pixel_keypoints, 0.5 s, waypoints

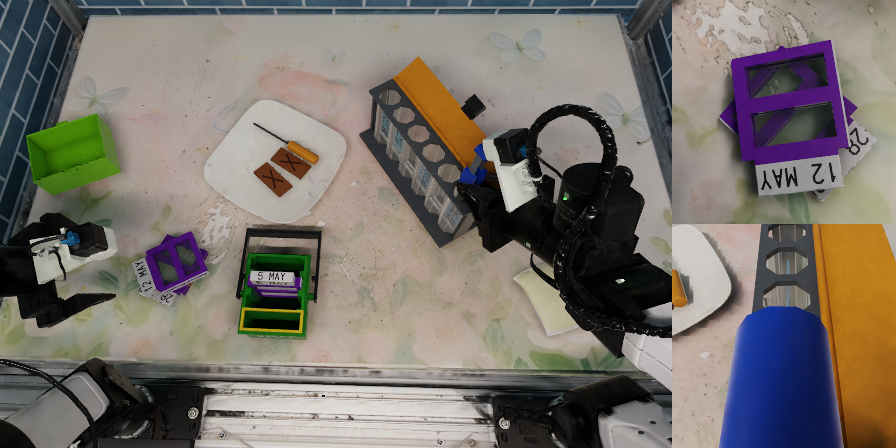R 190 -54 619, -45 -51 73, 86 -47 20, 25. L -327 60 614, 47 4 88, 33 92 -22, 81. Camera 709, -3 -38 -93

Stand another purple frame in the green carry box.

R705509500625452501648432499 L205590655307613601285525613
